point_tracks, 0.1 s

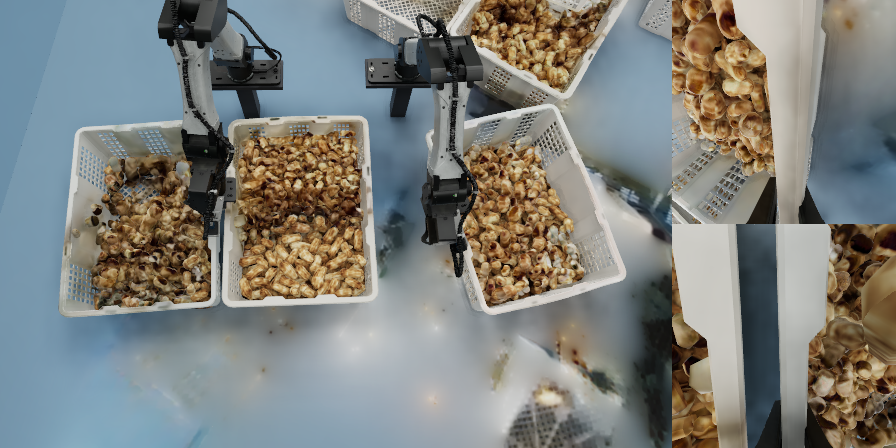R -292 -35 1207, -16 52 84, -98 1 -19, 12. L 281 -37 1209, 39 11 91, -88 33 34, 13. Camera 1292, 1 -31 -95
0: (212.3, 180.2, 1.106)
1: (221.5, 209.6, 1.210)
2: (207.7, 209.6, 1.203)
10: (442.3, 201.0, 1.100)
11: (445.6, 210.8, 1.215)
12: (458.9, 206.2, 1.204)

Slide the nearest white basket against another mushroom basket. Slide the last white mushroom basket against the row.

0: (213.1, 170.2, 1.100)
1: (221.0, 197.8, 1.207)
2: (212.5, 197.5, 1.204)
10: (429.6, 195.5, 1.078)
11: (434.6, 206.8, 1.192)
12: (442.9, 204.9, 1.186)
